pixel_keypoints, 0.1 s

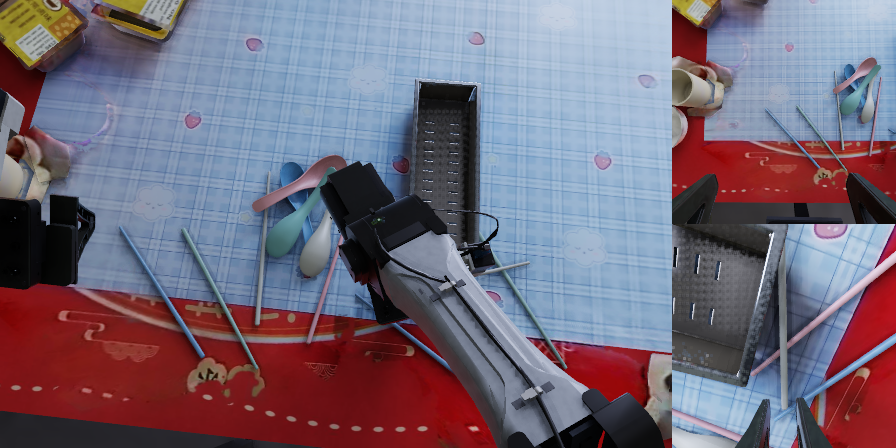R 82 82 710, 18 26 95, 22 93 -30, 20. L -263 -5 473, 5 -19 98, 99 11 -3, 92. Camera 754, -1 -30 -95

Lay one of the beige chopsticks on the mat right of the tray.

R554576545558581537565620538
